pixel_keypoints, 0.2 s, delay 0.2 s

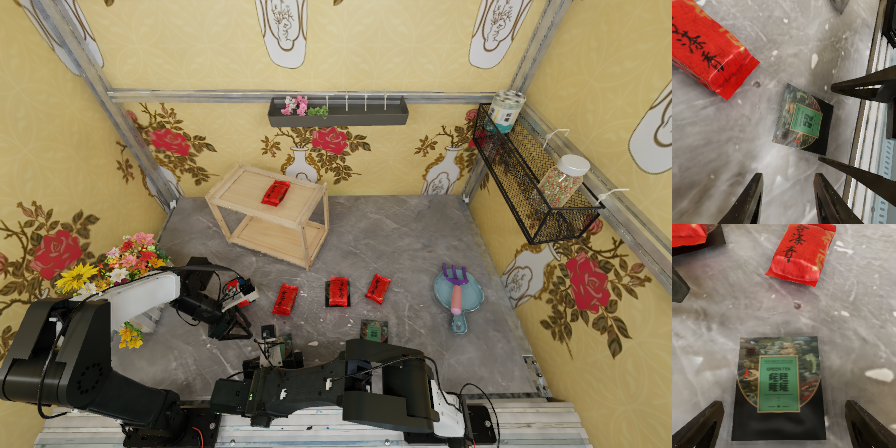R -148 341 717, -8 -2 100, 99 -13 8, 91. L -233 273 732, 68 58 45, 36 28 -89, 39. Camera 799, -1 -64 -77

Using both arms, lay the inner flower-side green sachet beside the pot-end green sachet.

R434745511417709509464698510 L375628501417661525416653477
